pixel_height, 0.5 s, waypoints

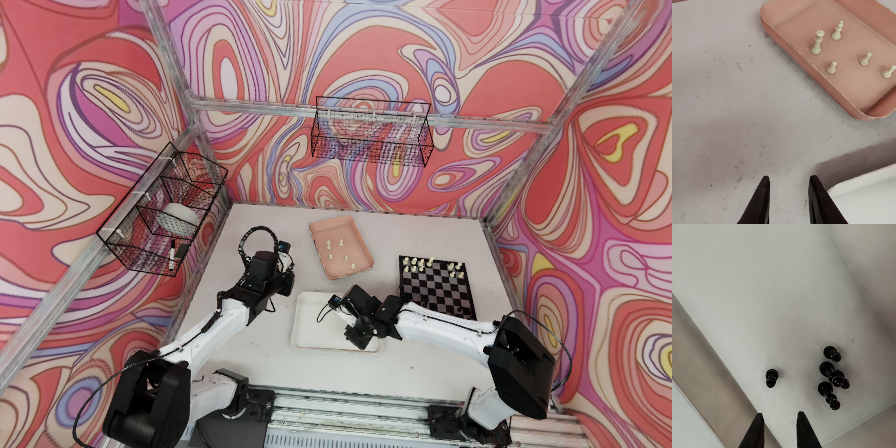R 73 811 284, -26 95 19, 59 0 81, 19. L -133 748 440, 24 66 71, 95 0 -32, 22. Camera 882, 2 76 65, 100 -3 0

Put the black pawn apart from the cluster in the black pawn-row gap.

R349335042499499500499 L287273134500500500501
